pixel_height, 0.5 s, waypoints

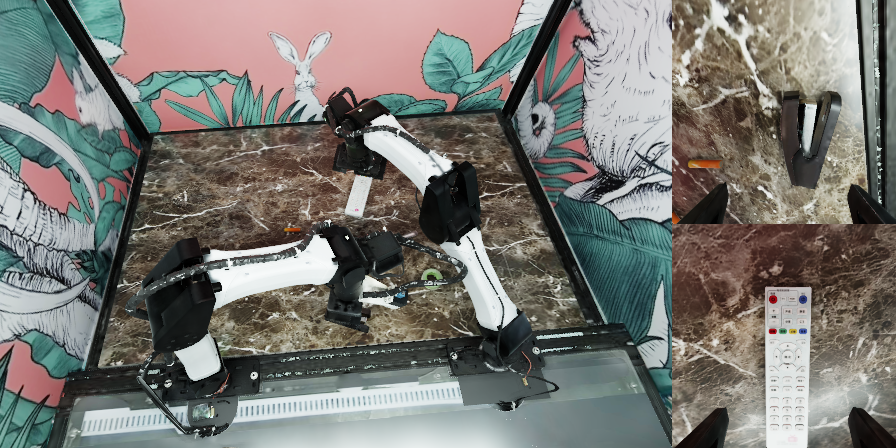R 51 759 623, 7 96 29, 97 0 -25, 79. L 15 765 279, 4 100 6, -18 7 -98, 78. Camera 853, -1 85 52, 100 2 0

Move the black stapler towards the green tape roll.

R361172094500500501501 L347306086494503506499
